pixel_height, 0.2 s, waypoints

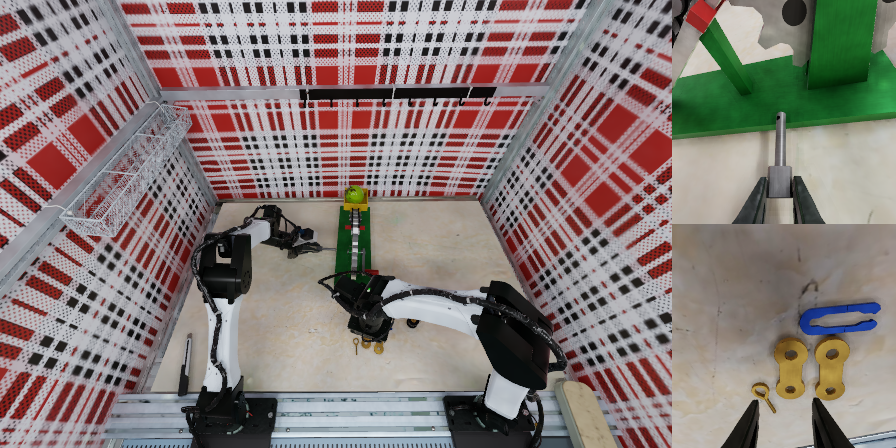R 79 761 235, -1 100 0, 94 1 -35, 36. L -79 759 524, 87 48 7, -6 25 -97, 18. Camera 806, -1 77 64, 100 1 0

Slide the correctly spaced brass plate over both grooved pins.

R369332046499500498498 L316248047500500500485
